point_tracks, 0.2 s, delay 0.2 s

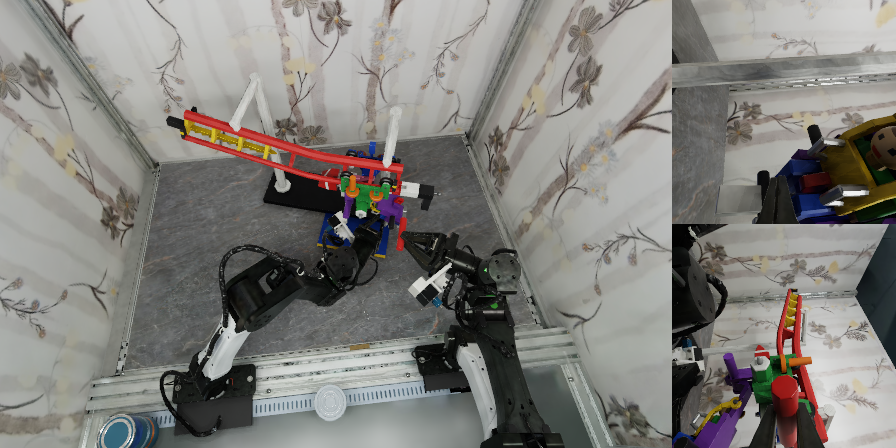R 147 32 729, -91 -41 12, 10 -48 -87, 14. L 118 -15 931, 52 -79 32, -2 -39 -92, 0. Camera 961, -2 -51 -86
0: (461.4, 263.6, 0.715)
1: (404.6, 242.9, 0.744)
2: (409.2, 235.6, 0.714)
10: (357.7, 255.2, 0.893)
11: (380.7, 216.7, 0.922)
12: (380.0, 219.7, 0.940)

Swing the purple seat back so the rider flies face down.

0: (461.4, 263.6, 0.715)
1: (405.5, 241.4, 0.738)
2: (408.2, 237.2, 0.720)
10: (361.0, 254.2, 0.882)
11: (383.8, 214.3, 0.906)
12: (383.8, 217.5, 0.925)
